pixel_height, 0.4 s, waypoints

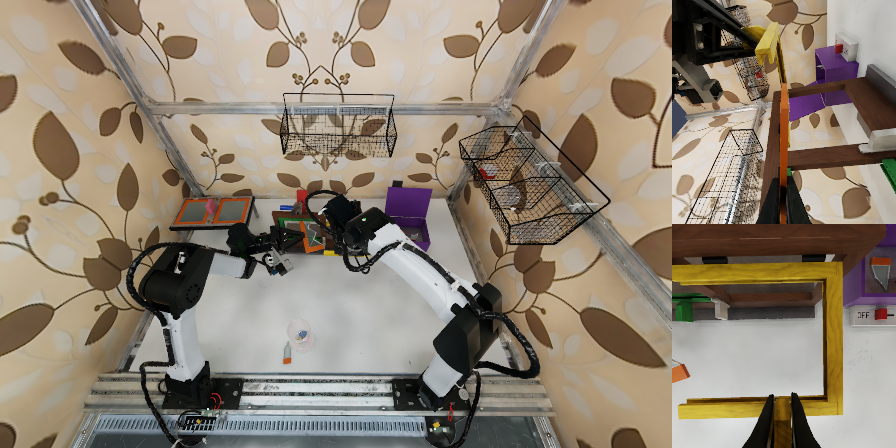R 48 598 401, 2 88 47, 100 0 -5, 10. L -113 632 461, 98 -4 19, 0 98 20, 4. Camera 801, 0 78 63, 100 0 0

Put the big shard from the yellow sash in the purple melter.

R354246203501500500494 L301238166498502501496
